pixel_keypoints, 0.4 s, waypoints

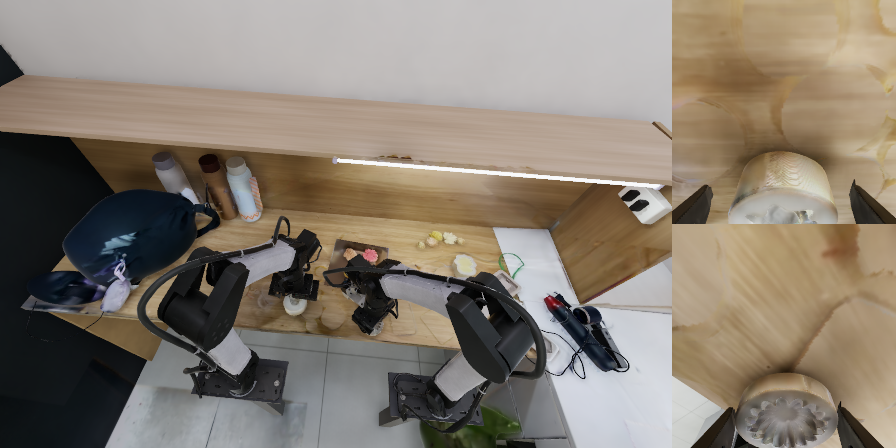R 102 280 784, -1 66 75, 68 -55 49, 67. L -122 218 814, -4 64 76, 99 10 -3, 91. Camera 802, 3 -64 -77

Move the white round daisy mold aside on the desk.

R563609468543646486565629463 L457579500479611500441605500
